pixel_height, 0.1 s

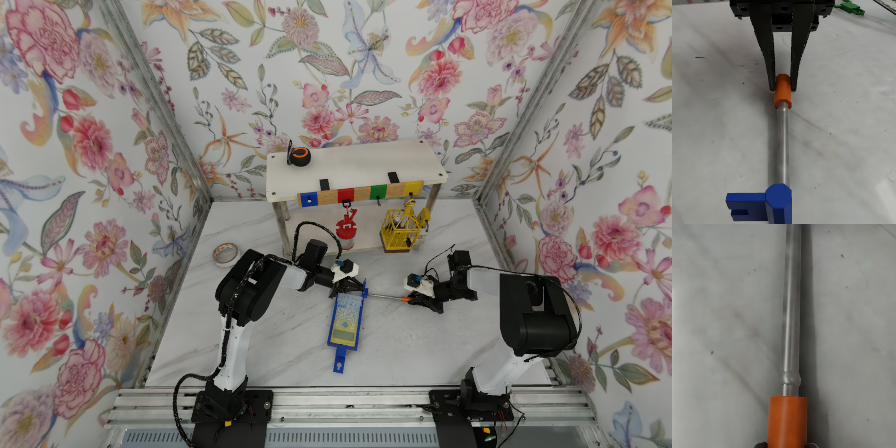R 230 856 396, -69 71 12, 16 0 99, 16. L 67 827 424, 94 27 -18, -19 -1 -98, 7. Camera 878, -1 77 64, 100 1 0

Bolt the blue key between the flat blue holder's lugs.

R408298022501501500484 L360287051500500500493
